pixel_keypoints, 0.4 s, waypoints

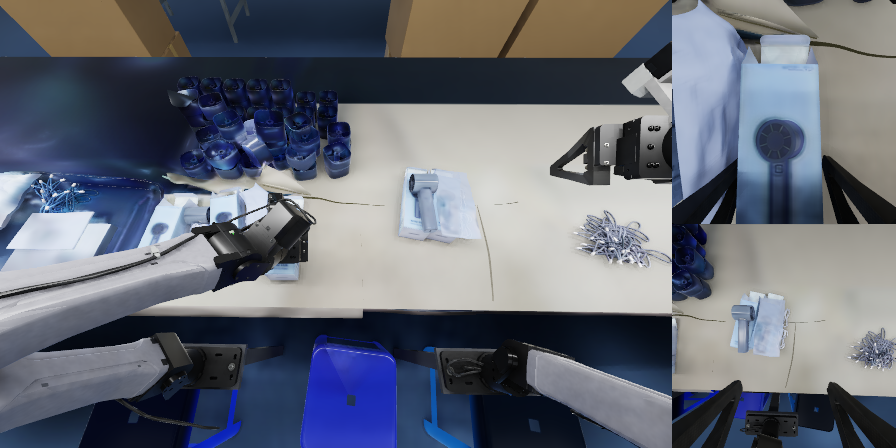R 370 -81 319, 1 -2 100, 100 1 -1, 92. L -126 47 549, 0 -4 100, 100 -1 0, 82. Camera 555, -1 -46 -89

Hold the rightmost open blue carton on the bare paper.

L434539506467528505430528505
